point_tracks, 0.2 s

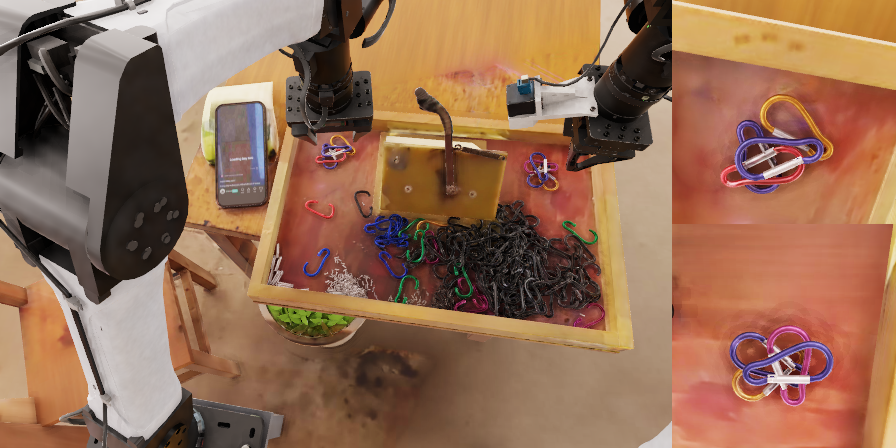R 305 -99 553, -1 39 92, 14 -91 39, 51. L -2 -122 592, 7 34 94, 100 -5 -6, 52. Camera 558, -8 -40 -91
0: (634.7, 81.8, 0.442)
1: (576.4, 170.7, 0.539)
2: (572.5, 124.1, 0.566)
10: (326.6, 77.9, 0.480)
11: (361.0, 133.5, 0.590)
12: (308.3, 136.9, 0.594)

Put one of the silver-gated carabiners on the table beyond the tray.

0: (645.0, 81.1, 0.432)
1: (573.7, 165.5, 0.534)
2: (579.3, 118.5, 0.556)
10: (327.3, 75.9, 0.478)
11: (361.4, 132.0, 0.589)
12: (309.1, 135.4, 0.593)
